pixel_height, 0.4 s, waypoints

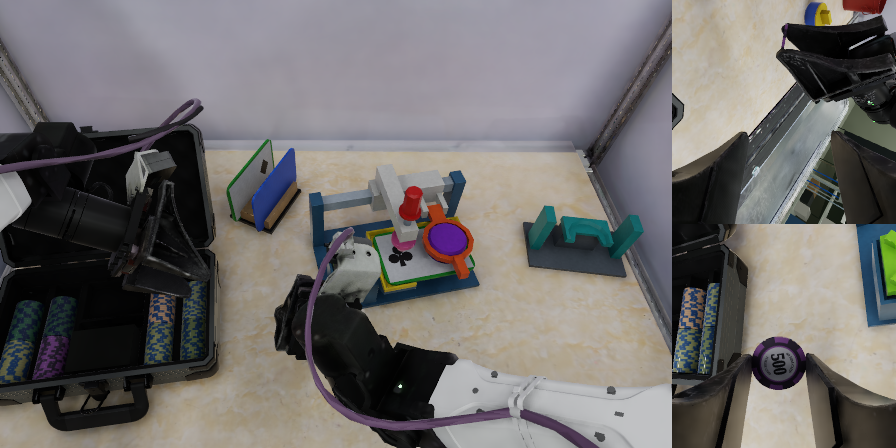R -43 578 292, -36 42 83, 89 42 18, 38. L -170 501 298, 83 56 5, 56 -82 -12, 61. Camera 719, 1 79 61, 100 -2 0

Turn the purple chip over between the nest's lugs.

R249298241522520579462 L182282253420460485503
